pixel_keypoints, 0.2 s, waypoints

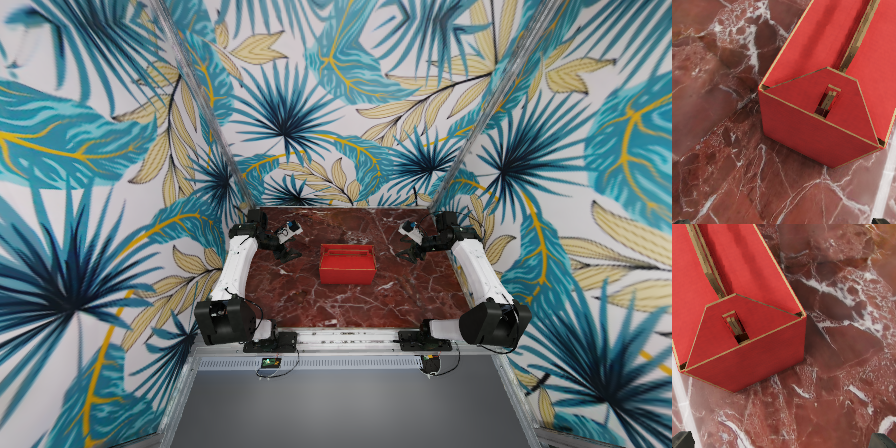R 263 95 759, -68 20 70, 44 -65 61, 80. L -161 92 756, 65 23 72, 43 67 -60, 80. Camera 890, 2 -63 -78

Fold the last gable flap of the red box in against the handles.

R595530499562551499568521506 L433527500464549503456521501
